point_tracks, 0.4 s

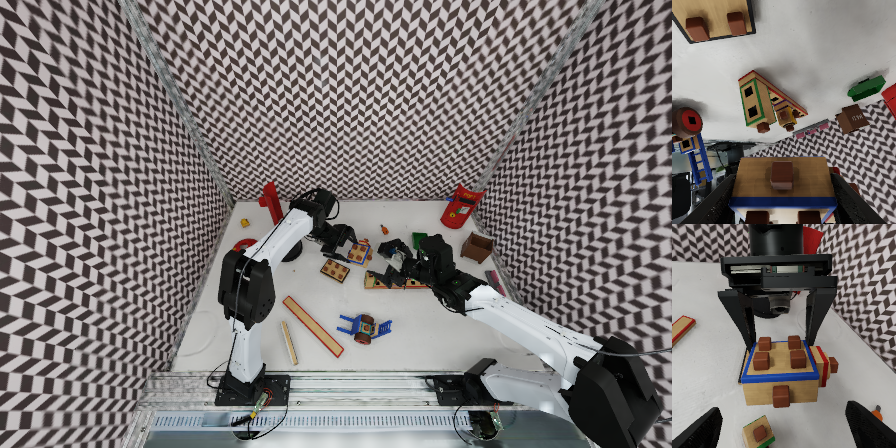R 123 105 693, -73 -13 67, 43 -85 30, 89. L 48 91 748, 69 54 49, 43 -84 32, 64. Camera 797, -1 -63 -78
0: (415.1, 269.3, 0.613)
1: (369.9, 275.3, 0.676)
2: (383.4, 243.0, 0.709)
10: (324.6, 232.6, 0.690)
11: (356.1, 240.6, 0.762)
12: (345.4, 263.4, 0.734)

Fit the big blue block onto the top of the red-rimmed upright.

0: (409.2, 267.4, 0.630)
1: (365.1, 274.3, 0.690)
2: (378.2, 242.5, 0.726)
10: (325.1, 232.3, 0.686)
11: (354.8, 245.2, 0.750)
12: (349.4, 257.0, 0.737)
